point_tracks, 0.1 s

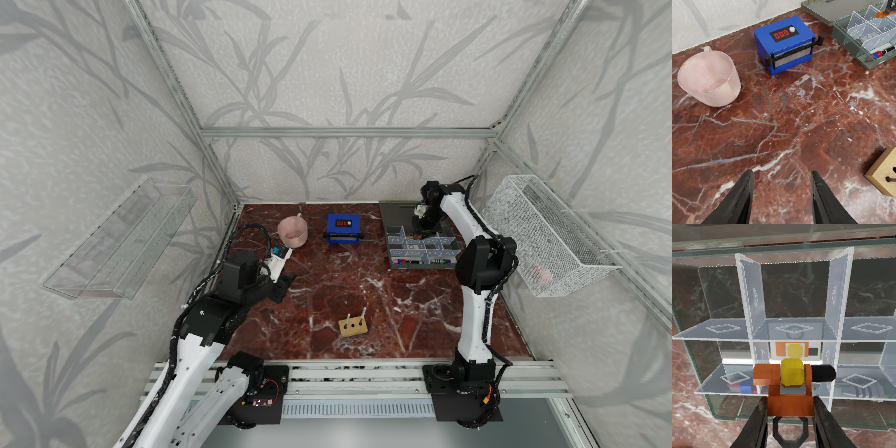R 328 51 852, -7 60 80, 100 7 3, 29. L -142 145 624, 40 -11 91, 86 39 -32, 39. Camera 798, -1 -63 -77
0: (430.9, 218.1, 0.756)
1: (412.2, 236.3, 0.851)
2: (424.2, 237.2, 0.853)
10: (257.3, 289.6, 0.514)
11: (295.5, 278.3, 0.614)
12: (279.5, 268.7, 0.633)

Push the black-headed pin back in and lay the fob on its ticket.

0: (430.7, 219.2, 0.756)
1: (415.5, 237.4, 0.852)
2: (420.4, 237.7, 0.853)
10: (257.3, 289.6, 0.514)
11: (295.6, 278.4, 0.614)
12: (279.4, 268.7, 0.633)
